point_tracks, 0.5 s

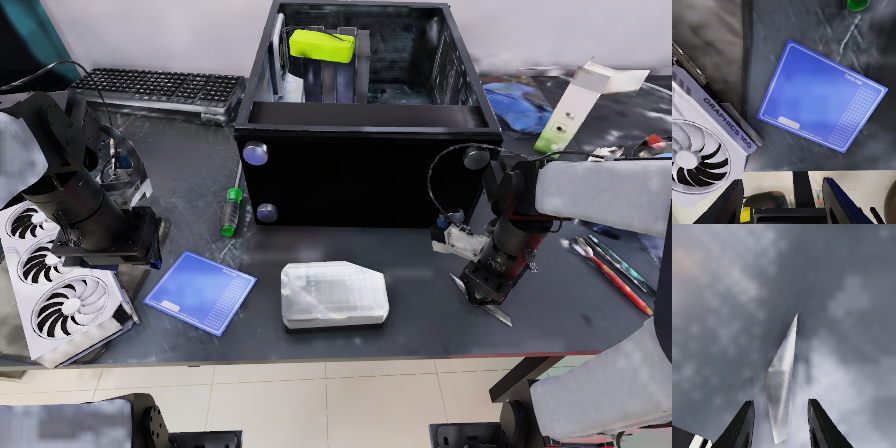R 239 112 613, -1 63 77, 70 -55 46, 38. L -278 54 517, -1 54 84, 100 -2 2, 57. Camera 564, 1 -63 -77
0: (508.2, 249.6, 0.520)
1: (472.3, 303.8, 0.599)
2: (490.7, 281.1, 0.626)
10: (87.6, 213.9, 0.416)
11: (163.2, 262.2, 0.518)
12: (107.2, 263.3, 0.516)

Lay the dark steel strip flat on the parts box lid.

0: (504.5, 255.2, 0.530)
1: (469.9, 308.5, 0.608)
2: (488.0, 286.1, 0.635)
10: (87.7, 213.9, 0.416)
11: (163.6, 262.3, 0.518)
12: (107.0, 263.4, 0.516)
